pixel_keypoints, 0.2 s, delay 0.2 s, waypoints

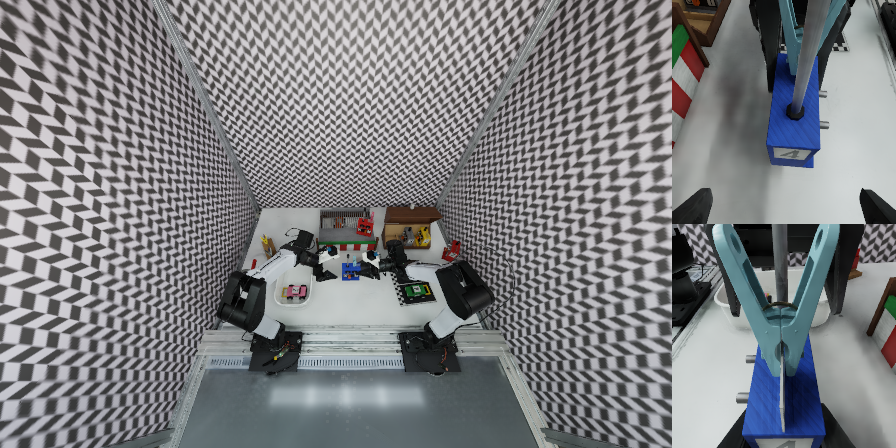R 100 201 841, -95 19 23, 0 -76 65, 34. L -10 190 830, 81 37 46, 5 73 -68, 93. Camera 896, -1 -63 -77

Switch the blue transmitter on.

R549561500523570514522564488 L474555534499583522497547533
